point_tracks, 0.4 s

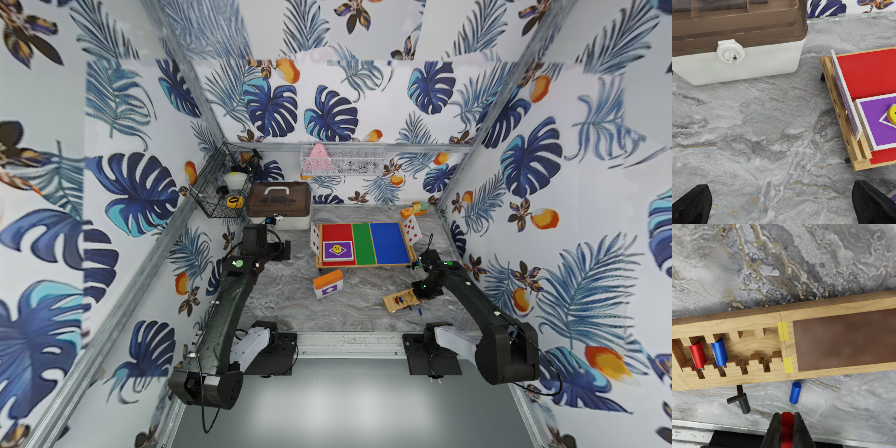R 345 296 816, -2 62 78, 99 -12 12, 9. L -220 77 744, 7 -13 99, 99 8 -6, 89. Camera 899, 1 -63 -78
0: (431.3, 285.0, 0.722)
1: (416.5, 296.6, 0.814)
2: (423.1, 295.5, 0.818)
10: (263.6, 253.6, 0.625)
11: (291.6, 245.9, 0.741)
12: (263.1, 243.3, 0.747)

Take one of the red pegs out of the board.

0: (441.6, 296.9, 0.743)
1: (427.5, 306.1, 0.838)
2: (432.2, 305.9, 0.838)
10: (263.6, 253.7, 0.626)
11: (291.7, 246.0, 0.741)
12: (263.0, 243.4, 0.747)
